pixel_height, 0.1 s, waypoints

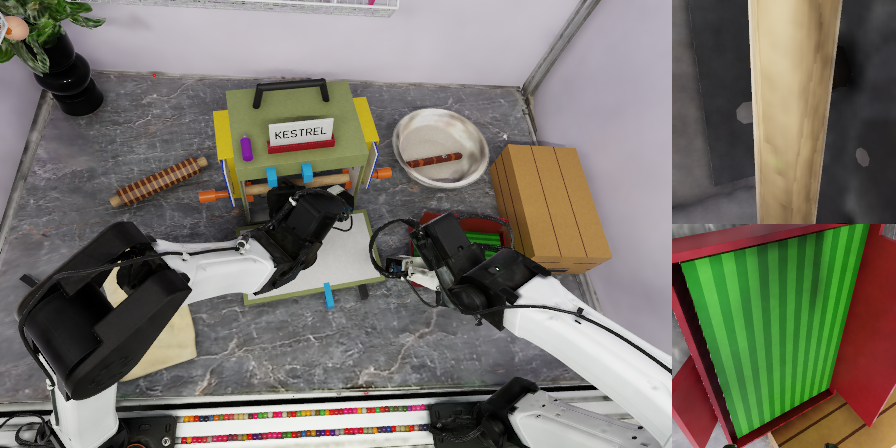R 275 644 248, 33 81 48, 3 -52 85, 36. L -39 654 400, -19 40 90, 8 92 -39, 19. Camera 734, 8 89 45, 100 -9 0

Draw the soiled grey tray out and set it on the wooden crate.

R458268090500500500501 L283181100511498502486
